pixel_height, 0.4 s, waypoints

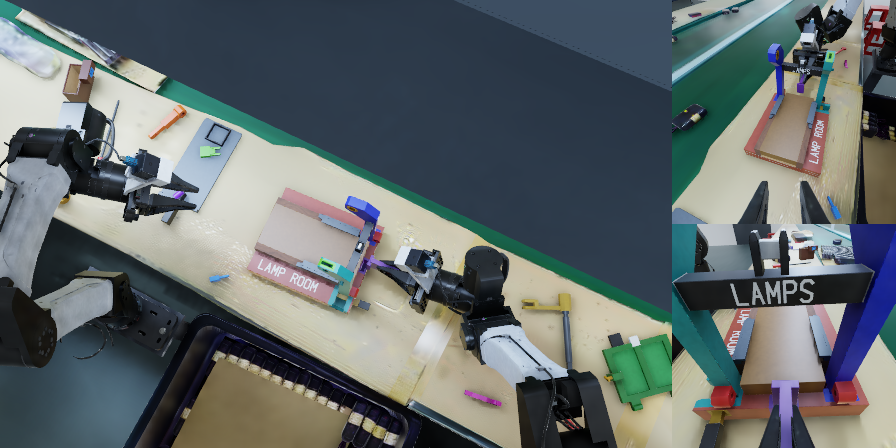R 87 977 198, -88 30 37, 40 5 91, 7. L -232 838 282, 91 41 -8, -9 0 -100, 25. Camera 1053, 0 96 27, 100 0 0

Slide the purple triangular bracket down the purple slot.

R378266064508498503493 L189197215500500500501
